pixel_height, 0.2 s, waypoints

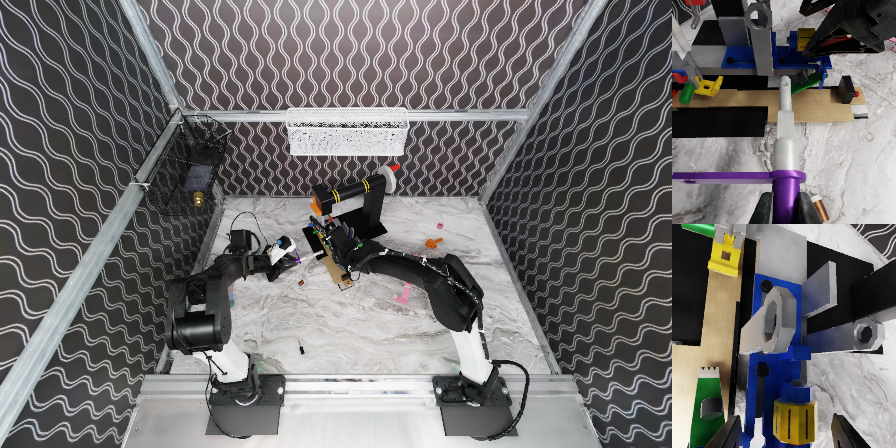R 42 802 532, 2 73 68, 83 -39 40, 54. L -145 794 480, 76 53 38, 43 2 -90, 16. Camera 900, 0 78 63, 100 0 0

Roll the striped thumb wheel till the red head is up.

R349249104488498527499 L293262106500500500484
